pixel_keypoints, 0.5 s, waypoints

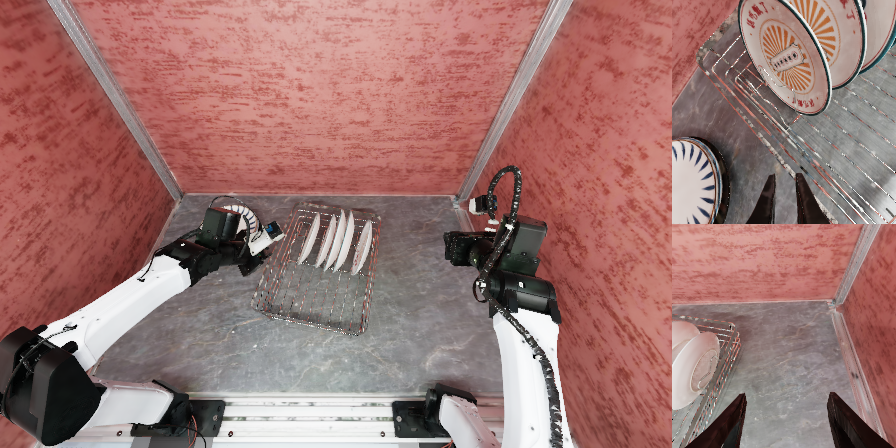R 290 29 631, 1 -32 95, 100 1 0, 59. L -191 76 744, 41 7 91, 52 80 -29, 16. Camera 799, 1 -63 -77

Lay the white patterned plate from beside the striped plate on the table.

R651553500606518500642519501 L449558458487552445479544451
